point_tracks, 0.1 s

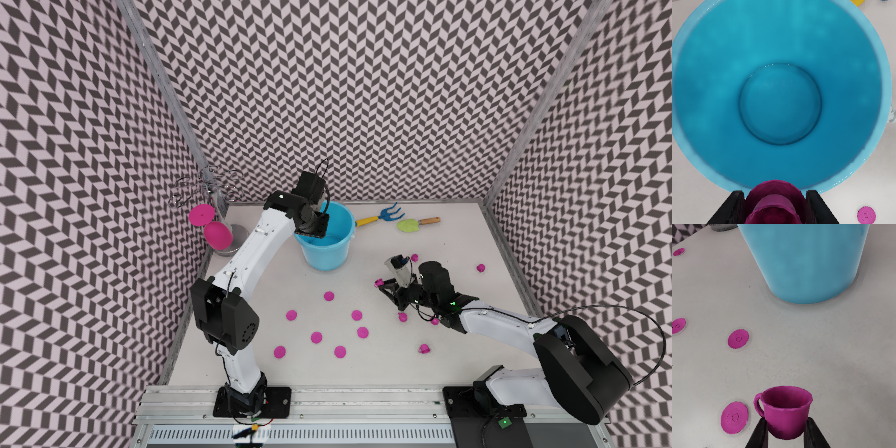R 147 191 840, -70 -3 72, 66 -41 63, 21. L -63 12 820, 13 19 97, 97 18 -16, 35. Camera 887, -2 -64 -77
0: (419.9, 294.7, 0.754)
1: (380.3, 290.1, 0.827)
2: (387.7, 282.7, 0.853)
10: (305.6, 219.7, 0.704)
11: (323.9, 229.7, 0.816)
12: (306.4, 226.4, 0.825)

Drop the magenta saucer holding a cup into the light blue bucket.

0: (418.9, 294.8, 0.751)
1: (379.2, 288.6, 0.824)
2: (385.5, 282.3, 0.846)
10: (310.3, 213.0, 0.736)
11: (327.2, 226.8, 0.844)
12: (312.7, 223.1, 0.855)
